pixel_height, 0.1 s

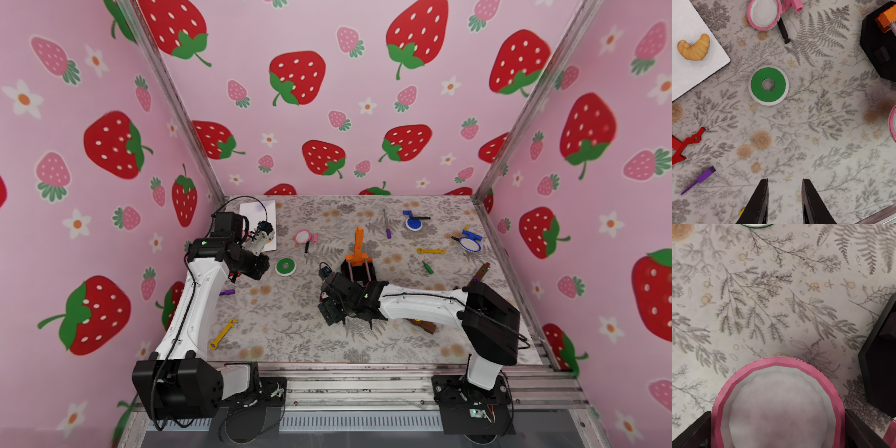R -13 811 345, -37 85 38, 78 6 63, 81. L -217 683 403, 22 89 39, 90 -3 -44, 24. Camera 886, -1 78 63, 100 1 0

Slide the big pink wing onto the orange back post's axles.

R335303055500504492458 L263265203500500500499
